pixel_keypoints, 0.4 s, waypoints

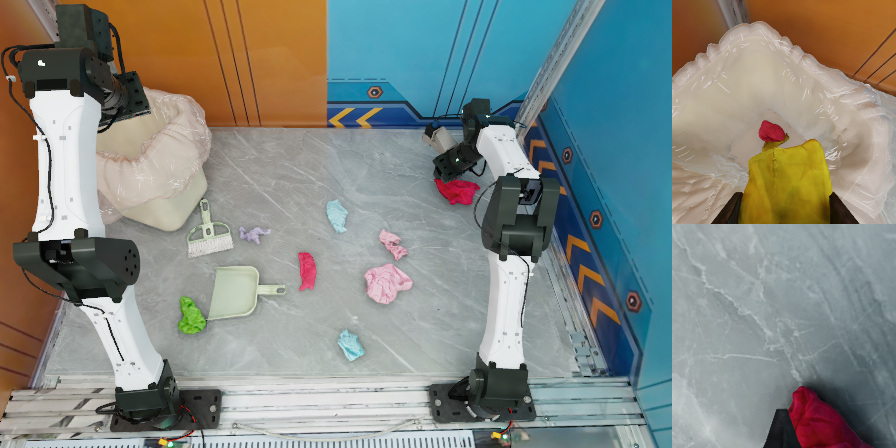R 267 -129 1037, -28 26 92, 81 -45 37, 0. L -393 -217 737, -25 -10 96, 92 -33 21, 47. Camera 851, 2 -53 -85

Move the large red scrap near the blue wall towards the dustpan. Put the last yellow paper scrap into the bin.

R627398500597430499605423501 L258306549294320540261332543
